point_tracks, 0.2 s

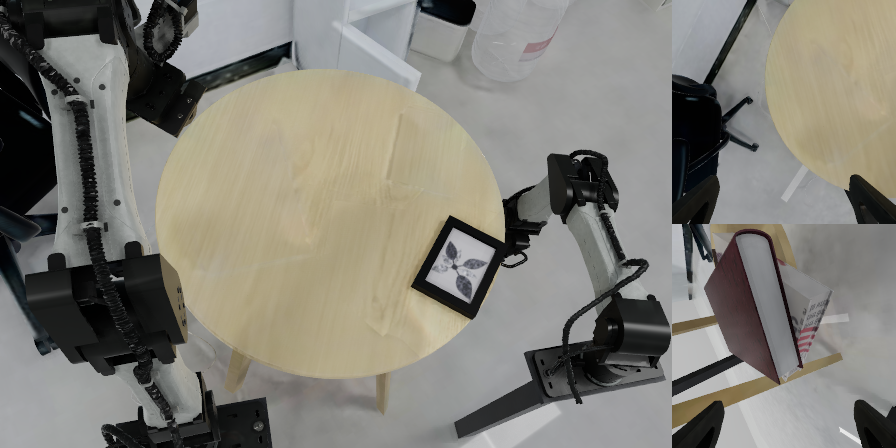R 268 110 1337, -80 43 41, 57 35 75, 93. L -226 -160 704, 0 4 100, 87 50 -2, 94. Camera 852, 9 -46 -88
0: (494.6, 249.3, 1.288)
1: (438.0, 263.1, 1.295)
2: (458.0, 276.7, 1.380)
10: (118.7, 65.6, 0.584)
11: (195.0, 118.7, 0.703)
12: (117.0, 73.7, 0.706)

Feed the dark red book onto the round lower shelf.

0: (496.9, 238.8, 1.284)
1: (440.0, 251.9, 1.290)
2: (458.5, 263.8, 1.379)
10: (118.6, 65.5, 0.585)
11: (195.0, 118.7, 0.703)
12: (117.1, 73.7, 0.706)
